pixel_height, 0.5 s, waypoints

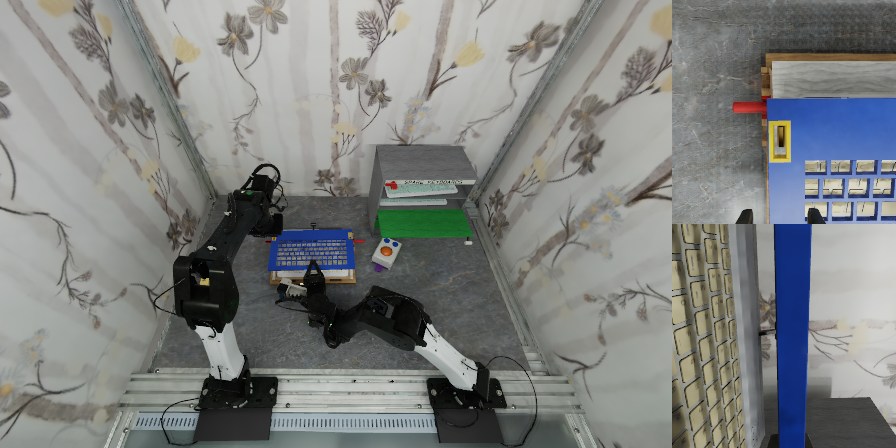R -61 782 456, -13 -3 99, 0 -100 -3, 7. L -200 717 534, 0 94 33, 100 -1 2, 25. Camera 878, 1 78 63, 100 -2 0

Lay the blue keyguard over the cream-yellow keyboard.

R313266093501500500493 L271233162500500500499
